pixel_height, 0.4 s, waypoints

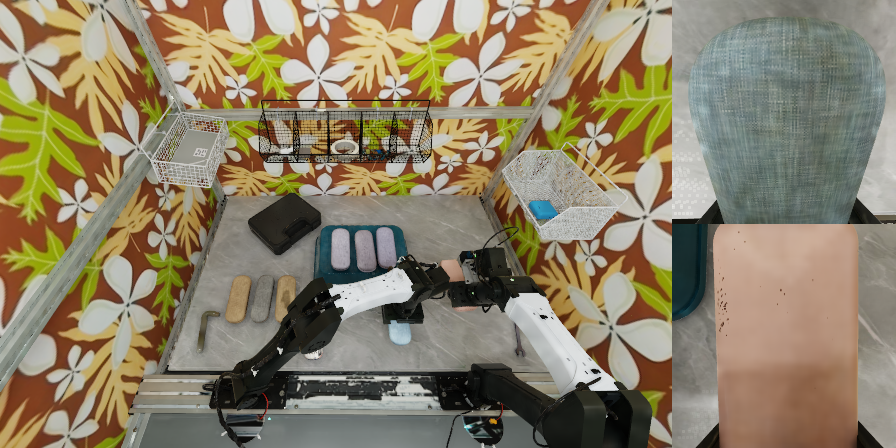R 360 758 353, -2 92 39, 100 0 6, 67. L 174 799 295, 1 100 0, 100 -1 1, 60. Camera 864, -1 77 64, 100 1 0

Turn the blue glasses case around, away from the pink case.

R461295106501499500484 L397320068500592502489
